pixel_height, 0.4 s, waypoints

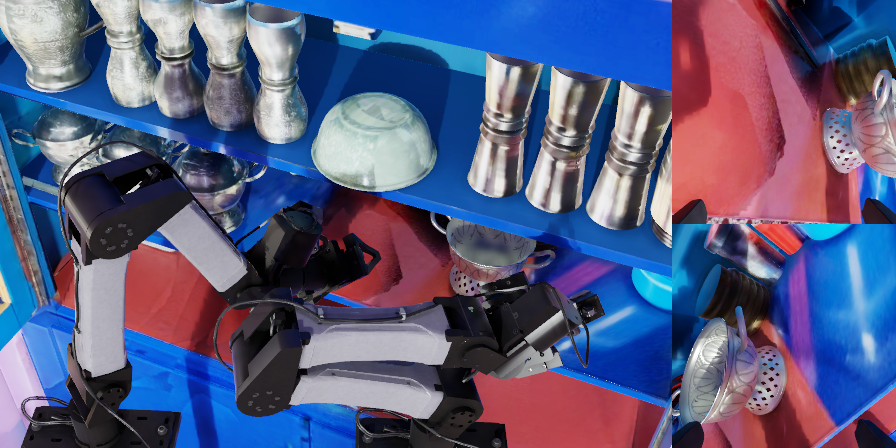R 276 901 804, 38 46 80, 39 71 -59, 92. L 27 944 936, 65 47 59, 67 -72 -17, 92. Camera 1013, 0 67 74, 100 0 0

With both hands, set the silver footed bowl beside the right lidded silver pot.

R544298109516491502500 L404236110524502470500
